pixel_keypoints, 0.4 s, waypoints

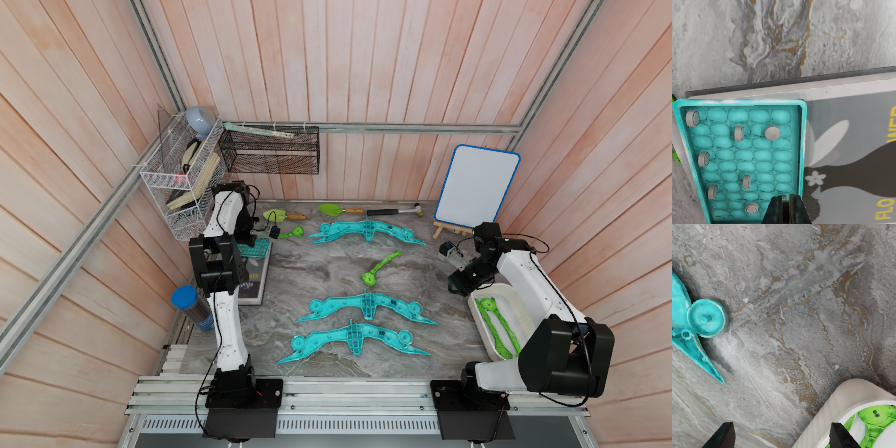R 367 184 824, -12 51 85, 82 -43 37, 50. L -296 71 959, 3 66 75, -10 75 -66, 4. Camera 886, 1 -65 -76

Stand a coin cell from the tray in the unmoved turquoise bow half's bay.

R643569500612600498629581502 L438531414451560436450555428
